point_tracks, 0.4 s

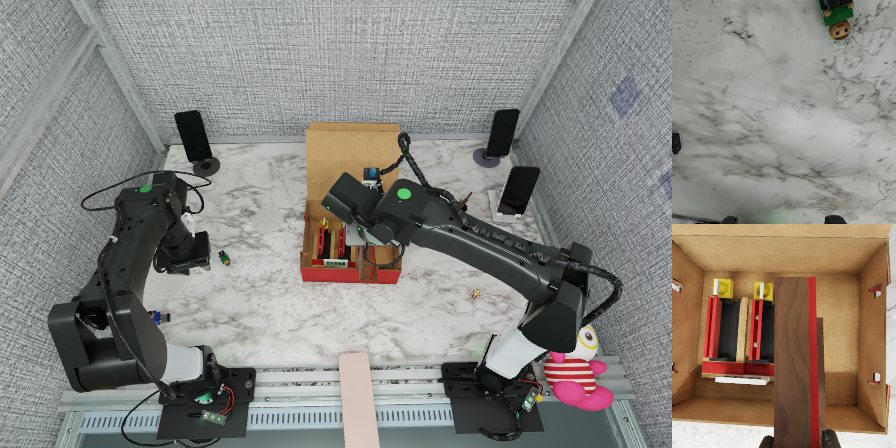R 65 11 753, -3 3 100, 100 0 3, 18. L -307 98 800, 1 55 83, 97 -22 14, 38. Camera 856, 0 -55 -84
0: (375.2, 228.1, 0.633)
1: (357.9, 229.4, 0.753)
2: (376.3, 229.4, 0.754)
10: (176.6, 240.5, 0.700)
11: (210.3, 265.4, 0.804)
12: (183.4, 271.6, 0.796)

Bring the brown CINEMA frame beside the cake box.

0: (351.8, 241.3, 0.618)
1: (341.5, 238.7, 0.738)
2: (351.3, 238.7, 0.739)
10: (176.8, 240.5, 0.700)
11: (210.8, 265.3, 0.804)
12: (183.2, 271.6, 0.796)
